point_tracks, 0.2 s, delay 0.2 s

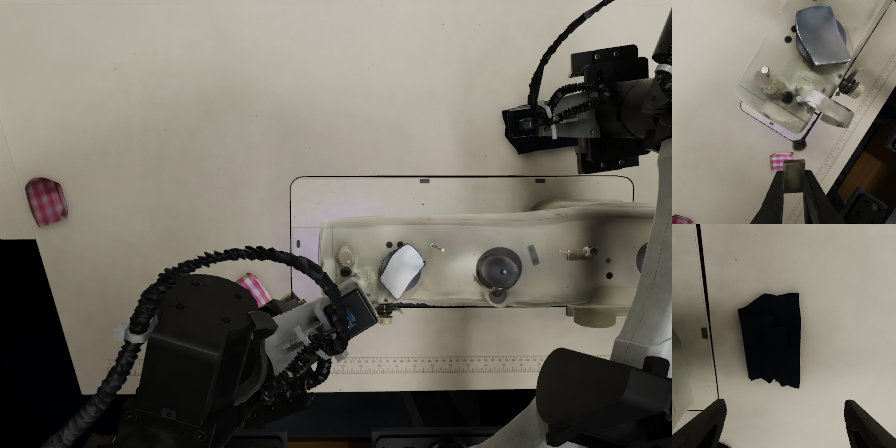R 297 -136 648, -2 -18 98, -14 -97 -18, 85. L -40 85 490, 35 -27 90, 52 85 5, 14. Camera 741, 2 6 -100
0: (637.1, 109.3, 0.530)
1: (583.0, 155.2, 0.657)
2: (577.9, 67.7, 0.638)
10: (221.3, 387.3, 0.383)
11: (302.1, 332.3, 0.491)
12: (282.7, 300.8, 0.489)

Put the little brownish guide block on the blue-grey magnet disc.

0: (637.0, 109.0, 0.530)
1: (583.0, 155.3, 0.657)
2: (577.8, 67.6, 0.638)
10: (326.9, 409.2, 0.340)
11: (376.0, 334.9, 0.451)
12: (350.7, 310.4, 0.450)
